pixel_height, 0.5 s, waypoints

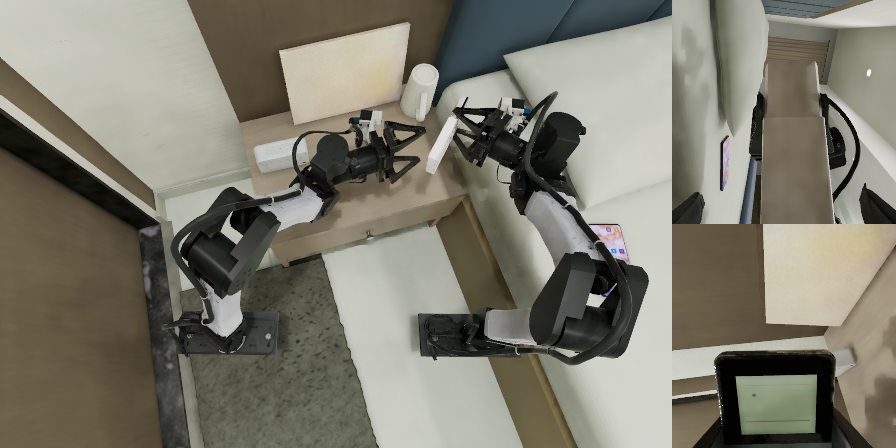R 246 635 436, -75 14 64, 10 99 -10, 55. L 163 648 388, 96 -8 28, -10 -99 7, 92. Camera 881, 0 95 33, 100 0 0

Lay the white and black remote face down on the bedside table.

R458120252502500499459 L416147233
